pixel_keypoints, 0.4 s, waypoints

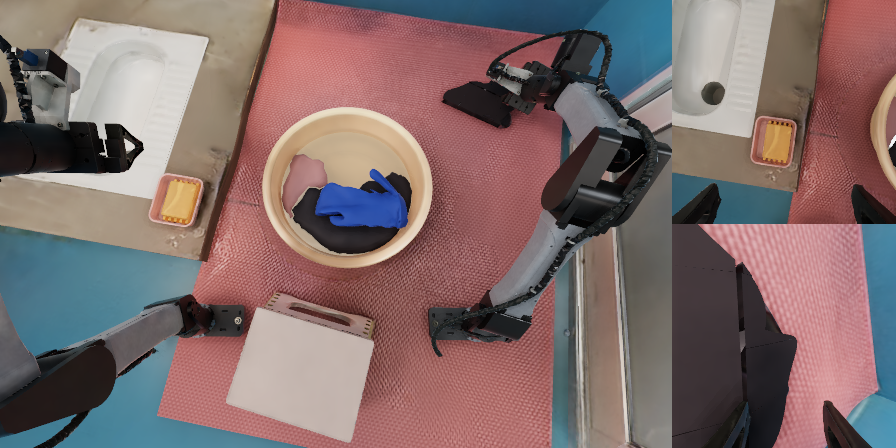R 456 -354 777, 0 -45 89, 41 -82 -41, 54. L -357 -121 466, 1 -27 96, 100 1 -1, 93. Camera 746, -1 -23 -97

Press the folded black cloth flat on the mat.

R697309532661328530680283529 L195388500
